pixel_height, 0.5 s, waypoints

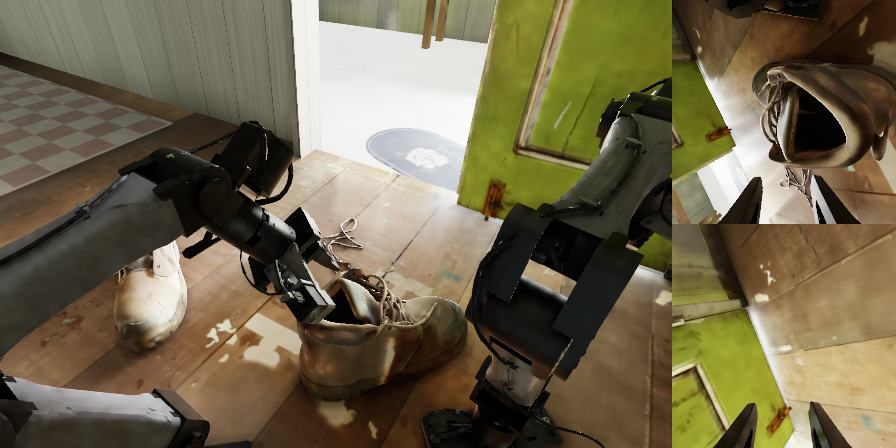R 445 374 464, 52 82 25, -71 57 -42, 39. L -19 399 405, 61 77 20, -71 64 -28, 37. Camera 639, 0 61 79, 100 0 0

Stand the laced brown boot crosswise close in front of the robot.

done
